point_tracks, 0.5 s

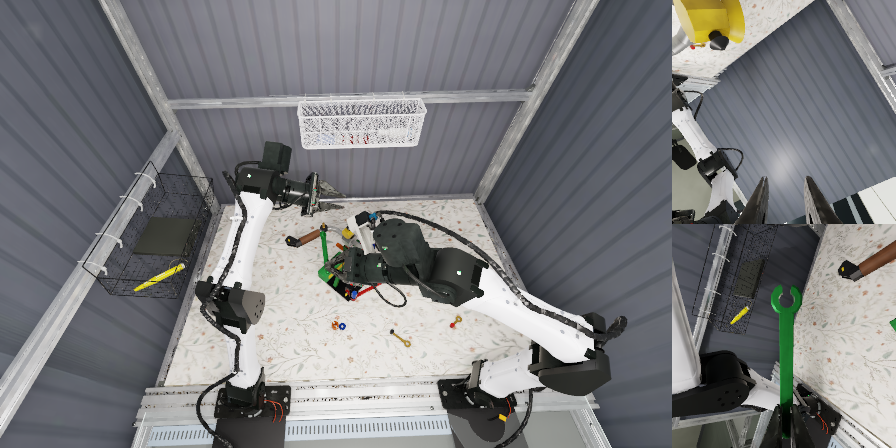R -11 90 595, -82 6 57, 56 24 79, 7. L 11 -56 703, 93 16 32, 12 -98 13, 26. Camera 898, -1 -64 -77
0: (382.2, 268.2, 0.527)
1: (326.9, 265.5, 0.585)
2: (334.3, 267.1, 0.606)
10: (293.4, 192.5, 0.665)
11: (341.4, 192.8, 0.706)
12: (339.2, 210.6, 0.700)

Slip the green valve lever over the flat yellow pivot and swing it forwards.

0: (397.5, 240.4, 0.521)
1: (337.9, 227.7, 0.562)
2: (341.7, 228.9, 0.580)
10: (293.4, 192.5, 0.665)
11: (341.4, 192.9, 0.706)
12: (339.2, 210.5, 0.701)
